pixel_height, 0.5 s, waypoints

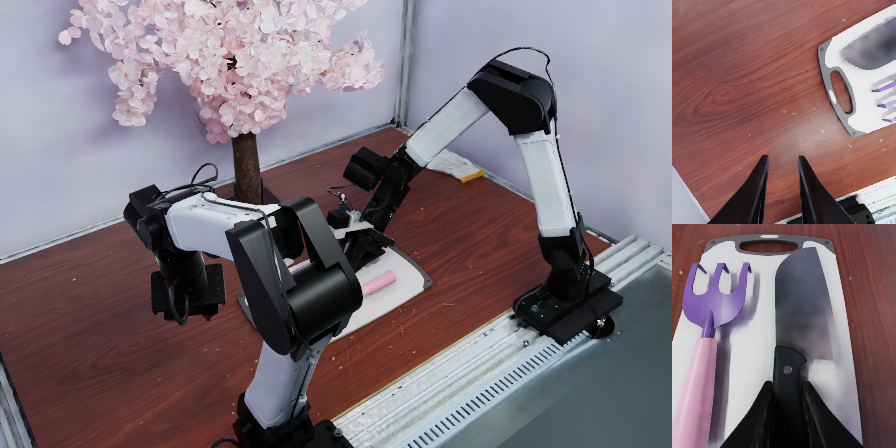R 23 768 935, -51 75 -42, -63 1 78, 30. L -217 668 690, -5 95 32, 98 -1 19, 31. Camera 788, 0 58 81, 100 0 0

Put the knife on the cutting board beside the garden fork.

R348263024500500499521 L196315120500500500501
